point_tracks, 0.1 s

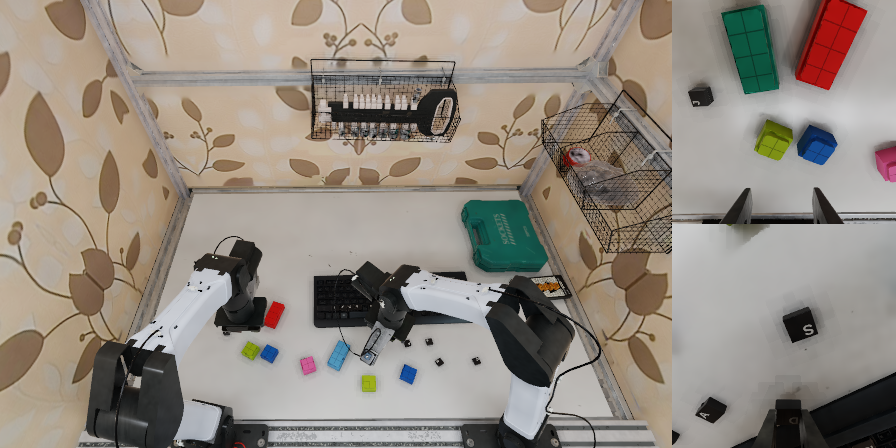R 123 269 900, -1 60 80, -85 -43 31, 14. L -201 240 839, 1 64 77, 100 0 -1, 37. Camera 905, -1 -63 -78
0: (392.2, 312.8, 0.805)
1: (391.8, 336.4, 0.895)
2: (379.5, 329.1, 0.905)
10: (237.5, 303.5, 0.747)
11: (261.0, 328.0, 0.839)
12: (236.6, 327.9, 0.840)

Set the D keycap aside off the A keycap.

0: (392.5, 316.4, 0.813)
1: (390.9, 339.3, 0.903)
2: (383.6, 335.4, 0.910)
10: (237.4, 303.6, 0.747)
11: (260.9, 328.1, 0.839)
12: (236.7, 327.9, 0.840)
